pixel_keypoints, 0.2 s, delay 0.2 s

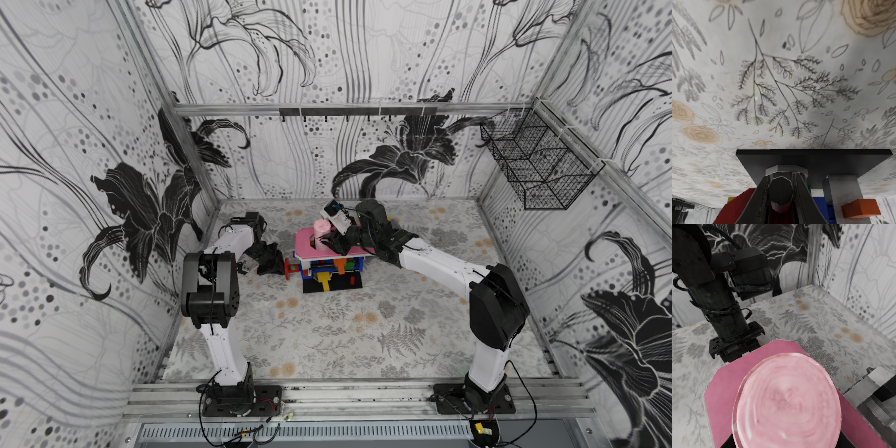R -33 31 835, -82 -2 57, 45 -64 62, 40. L -182 155 955, 41 56 72, -8 -77 64, 14. Camera 895, -1 -64 -77

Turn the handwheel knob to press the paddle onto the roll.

R524519500487519515490512485 L425546497446569490446577498
